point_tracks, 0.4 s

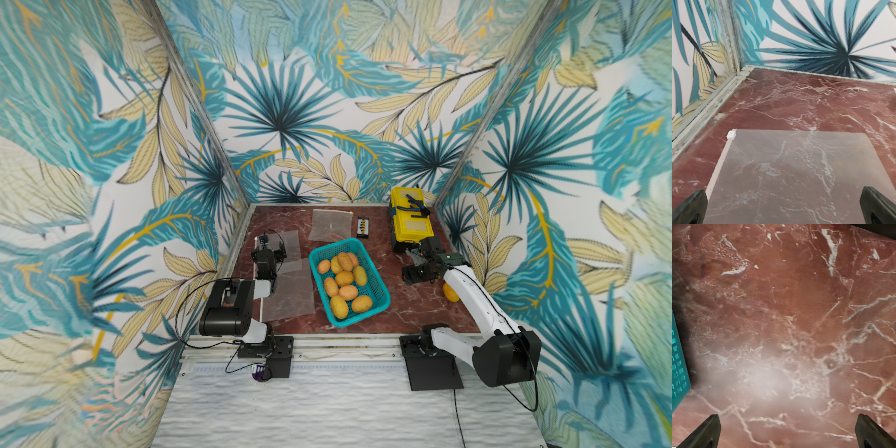R 314 212 813, -10 40 91, 97 -16 18, 81. L -306 102 916, -26 -53 80, 96 -20 19, 93. Camera 905, 2 -62 -78
0: (428.0, 270.3, 0.704)
1: (401.5, 278.3, 0.805)
2: (423.7, 273.2, 0.822)
10: (269.4, 264.2, 0.820)
11: (282.0, 243.4, 0.927)
12: (256.9, 248.8, 0.906)

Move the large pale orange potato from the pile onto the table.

0: (414.1, 263.4, 0.707)
1: (389.9, 272.0, 0.809)
2: (412.9, 267.4, 0.824)
10: (269.4, 264.2, 0.820)
11: (282.0, 243.4, 0.927)
12: (256.8, 248.8, 0.906)
